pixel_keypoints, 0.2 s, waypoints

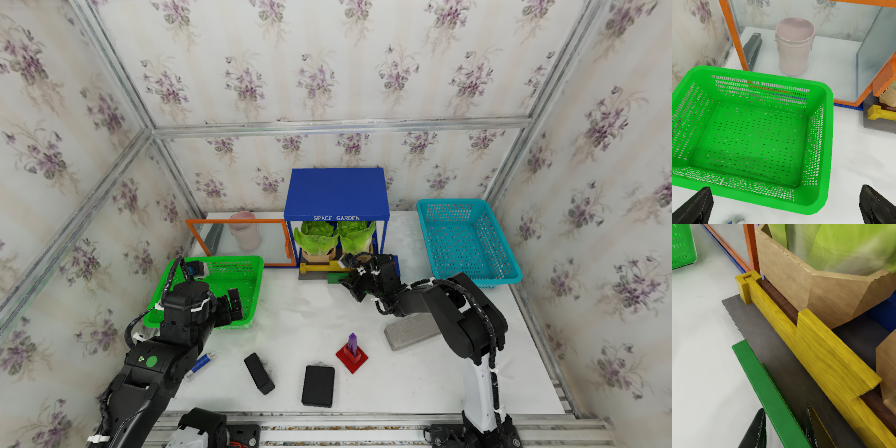R 29 177 934, -69 -5 72, 57 -64 51, 25. L -287 173 680, -15 -19 97, 98 -17 12, 96. Camera 860, -3 -66 -75

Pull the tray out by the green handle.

R538629423505621440511611432 L364649499404602499354616499
